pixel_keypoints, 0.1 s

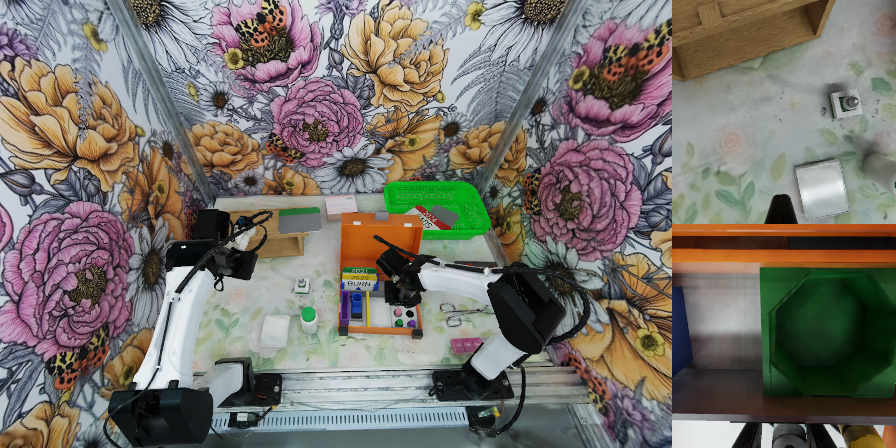R 193 241 902, -1 50 87, 100 3 -1, 28. L -237 110 752, 10 22 97, 97 18 -15, 0. Camera 881, 0 -65 -76

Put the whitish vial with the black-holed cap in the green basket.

R568596500555612500567613500 L390555500416564499407561501
